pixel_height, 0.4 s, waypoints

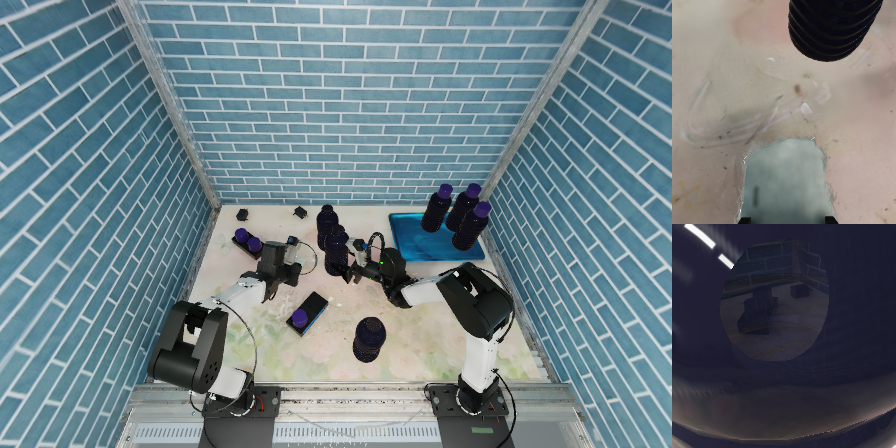R 27 752 496, -85 15 50, 51 1 86, 73. L -125 799 485, 27 72 64, 93 -3 -36, 34. Camera 882, 1 76 65, 100 -2 0

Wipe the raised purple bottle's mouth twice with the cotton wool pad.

R340257131500500500460 L295266041514502498466
